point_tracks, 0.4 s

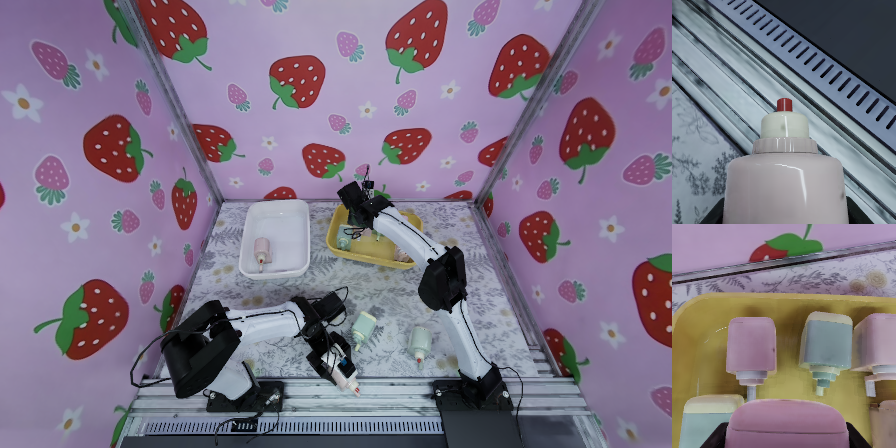R 106 -27 953, 18 -5 98, 97 16 -17, 56. L 13 401 742, 48 84 24, -73 54 -42, 55. Camera 889, -1 -64 -77
0: (363.7, 217.1, 0.835)
1: (355.7, 214.6, 0.960)
2: (377.1, 218.0, 0.947)
10: (318.8, 338.8, 0.713)
11: (330.6, 382.3, 0.726)
12: (350.6, 361.0, 0.758)

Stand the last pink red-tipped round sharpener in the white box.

0: (363.7, 217.1, 0.835)
1: (357.3, 214.8, 0.959)
2: (375.5, 217.7, 0.948)
10: (318.9, 340.1, 0.716)
11: (332.0, 382.7, 0.728)
12: (348.8, 364.5, 0.757)
